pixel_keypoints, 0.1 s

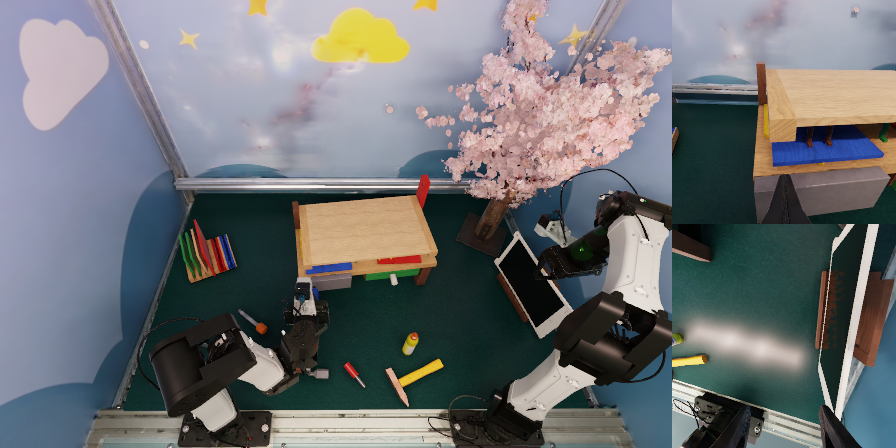R 492 115 773, -19 53 83, 96 -6 26, 51. L -68 154 832, 0 -75 66, 100 -1 -2, 0. Camera 897, 1 -63 -77

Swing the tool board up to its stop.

R753529504701560520724554511 L471660504478592505470593505
